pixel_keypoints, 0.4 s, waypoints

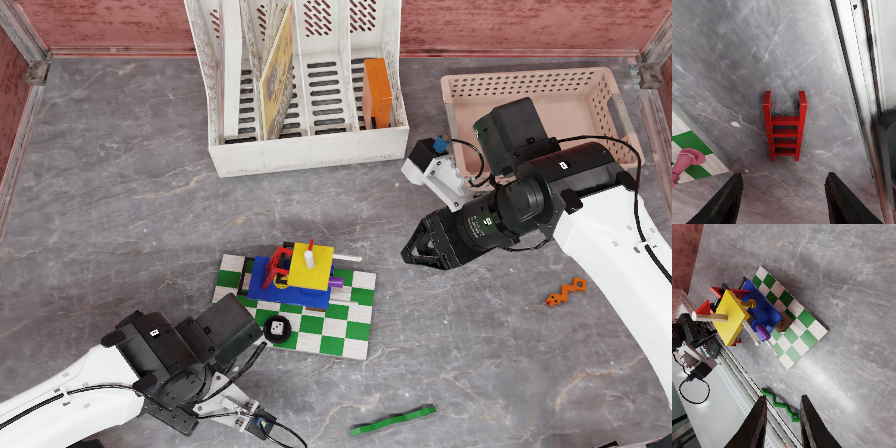R 102 34 703, -60 34 72, 69 -23 68, 25. L -185 224 764, -7 37 92, -48 80 -36, 63. Camera 847, -1 -42 -91

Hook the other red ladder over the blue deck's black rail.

R658491500569548498593532502 L356738561352794552386711552
